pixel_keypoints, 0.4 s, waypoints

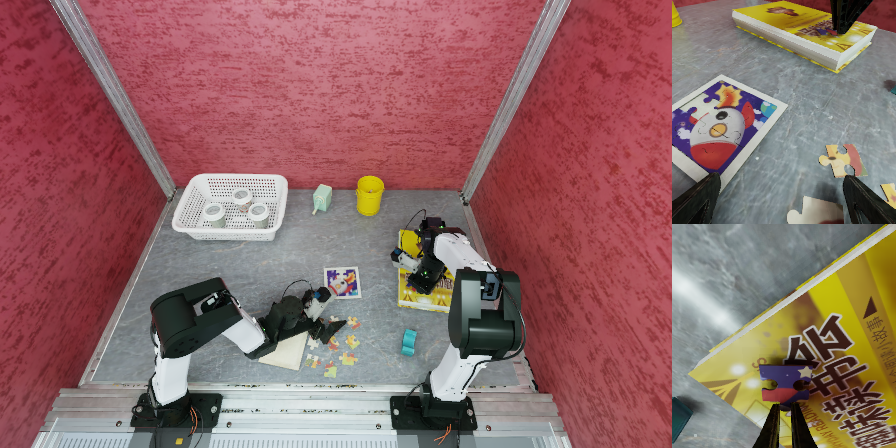R 248 189 900, 0 64 77, 67 -57 47, 8. L -7 249 889, 77 -11 63, 54 62 -56, 93. Camera 866, 1 -63 -78

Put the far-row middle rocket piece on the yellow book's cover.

R595565503581605498589591506 L462650504507657503486609509
